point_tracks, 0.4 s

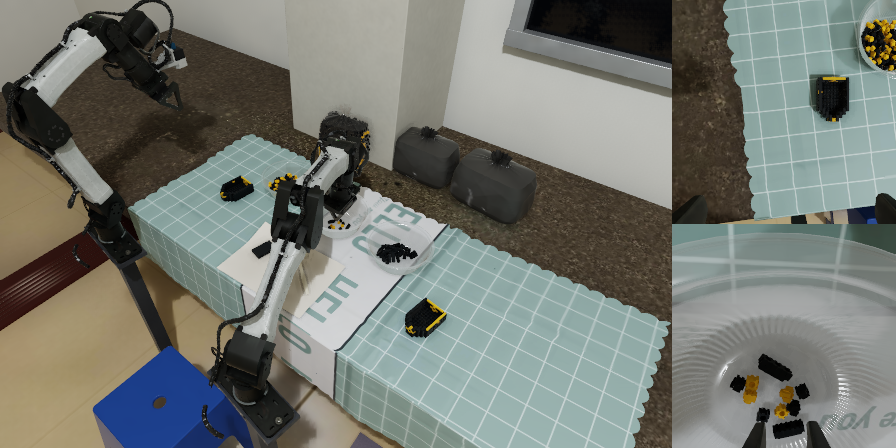R 8 -27 1304, -5 59 81, 58 -64 50, 22. L -443 -329 1238, 34 43 84, 71 47 -53, 94. Camera 921, 0 -73 -69
0: (341.1, 186.2, 1.208)
1: (334.4, 219.1, 1.294)
2: (343.1, 209.6, 1.315)
10: (137.7, 67.8, 1.138)
11: (180.4, 107.3, 1.208)
12: (158.0, 93.2, 1.268)

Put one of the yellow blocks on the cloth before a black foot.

0: (339.9, 187.8, 1.208)
1: (331.6, 221.2, 1.291)
2: (340.1, 211.9, 1.314)
